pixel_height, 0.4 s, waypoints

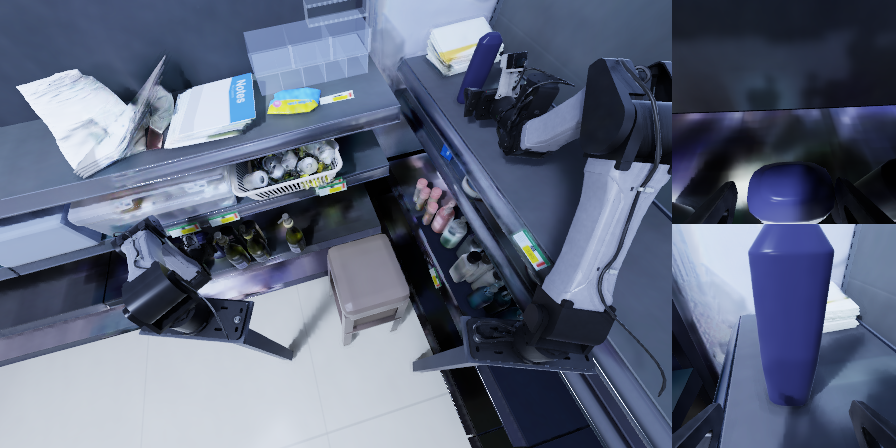R 368 467 662, -10 16 98, 100 0 10, 92. L -558 905 469, -24 41 88, 97 0 26, 70. Camera 1078, -4 87 50, 100 5 0

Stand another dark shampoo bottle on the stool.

R485090611500500500501 L203240158496498497501
